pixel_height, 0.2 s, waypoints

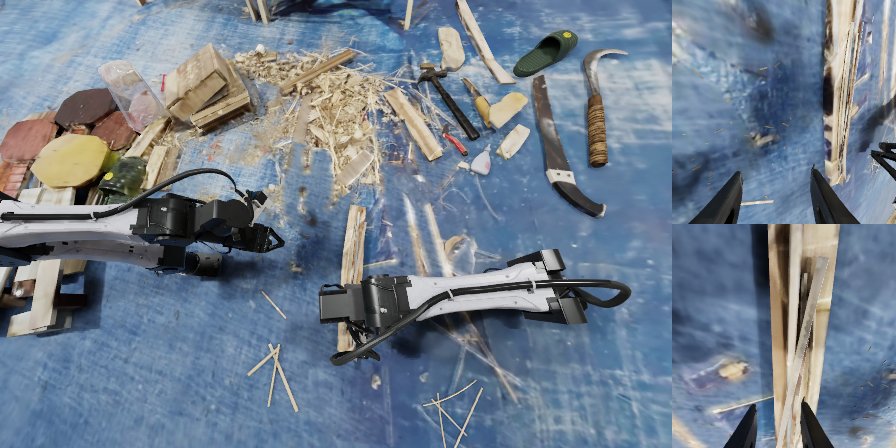R 37 625 14, -8 100 5, -99 -8 10, 28. L -189 595 155, 55 83 4, 82 -53 -21, 45. Camera 722, -4 94 33, 100 4 0

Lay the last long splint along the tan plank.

R377301131497499507508 L274243127500500500500
